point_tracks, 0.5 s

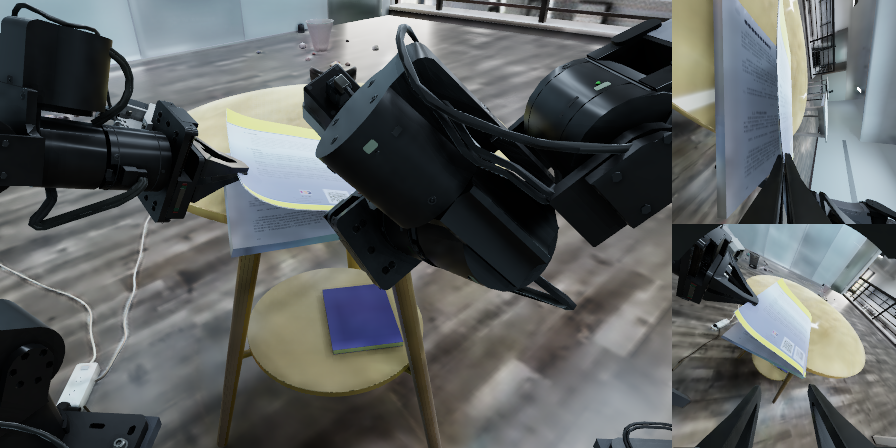R 29 -19 418, -31 -13 94, 77 -62 17, 52. L -110 -61 515, 69 -1 73, 41 -82 -40, 3. Camera 290, -3 -85 -52
0: (438.6, 219.3, 0.305)
1: (337.4, 228.1, 0.412)
2: (398.7, 178.3, 0.424)
10: (123.2, 158.6, 0.428)
11: (238.3, 159.2, 0.511)
12: (231.5, 177.5, 0.520)

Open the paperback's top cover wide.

0: (393.8, 251.4, 0.307)
1: (300.6, 236.1, 0.411)
2: (357.5, 187.4, 0.419)
10: (116.7, 154.9, 0.413)
11: (233.9, 160.4, 0.500)
12: (227.0, 176.3, 0.507)
